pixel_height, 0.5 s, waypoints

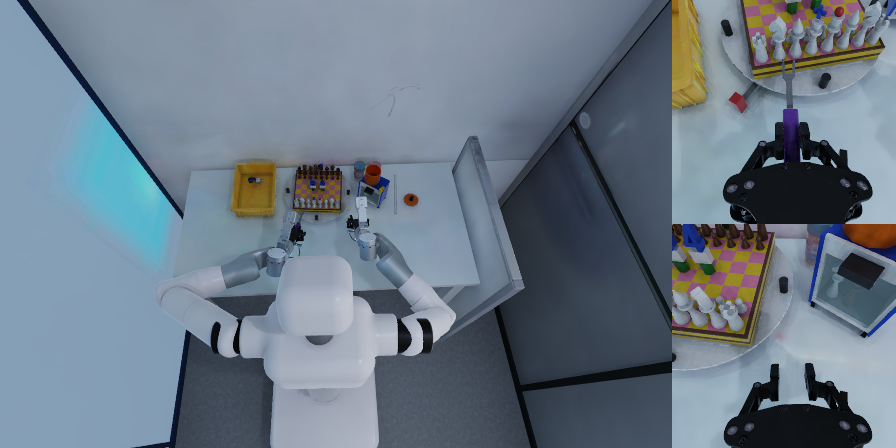R 96 1257 707, -11 60 80, 99 0 13, 26. L -139 1235 644, 18 57 80, 98 0 -22, 15. Camera 1339, 1 88 47, 100 -1 0

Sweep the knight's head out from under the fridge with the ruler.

R370215072501508500501 L311226104498481500486
